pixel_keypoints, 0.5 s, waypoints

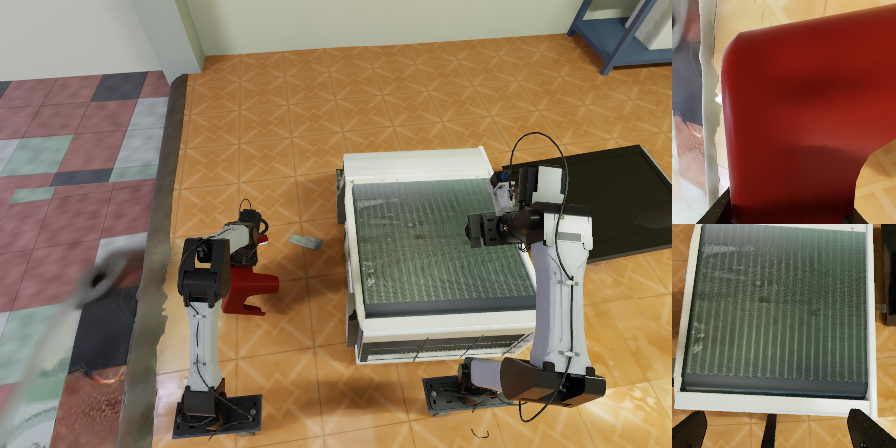R 338 13 788, -3 6 100, 99 -10 4, 92. L -337 128 1198, -43 41 81, 88 1 47, 55. Camera 1319, -2 -56 -83

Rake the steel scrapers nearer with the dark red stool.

R682504500 L407526509411541507401548524
